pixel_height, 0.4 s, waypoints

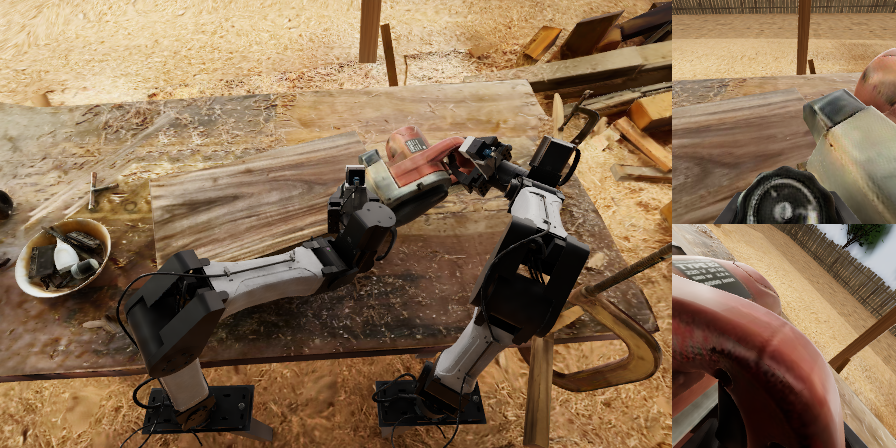R 260 603 565, -64 22 73, 56 -52 64, 67. L 26 615 475, -3 23 97, 100 3 2, 50. Camera 826, -1 84 54, 100 1 0

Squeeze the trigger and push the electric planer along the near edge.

R459155222501500500486 L352192211500500500457
